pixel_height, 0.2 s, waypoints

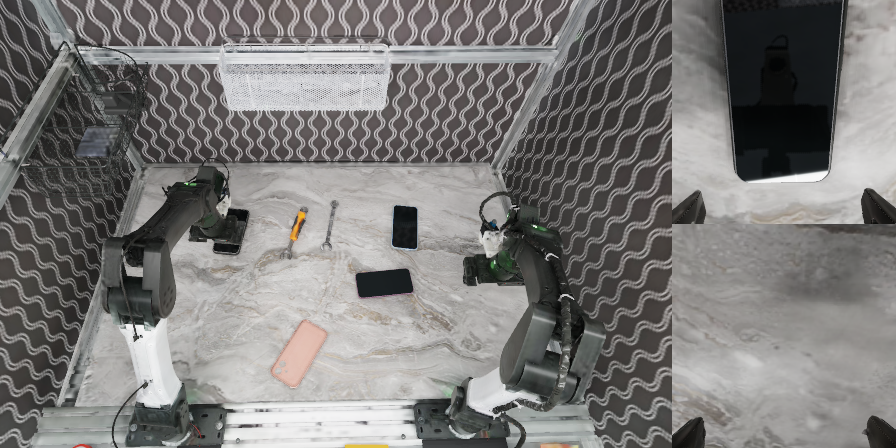R 376 832 398, 0 99 15, 100 0 2, 90. L -281 880 530, 1 99 17, 100 0 -6, 90. Camera 935, 2 83 55, 100 -2 0

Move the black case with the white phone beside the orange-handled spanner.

R485280104500500500501 L221236073504499500501
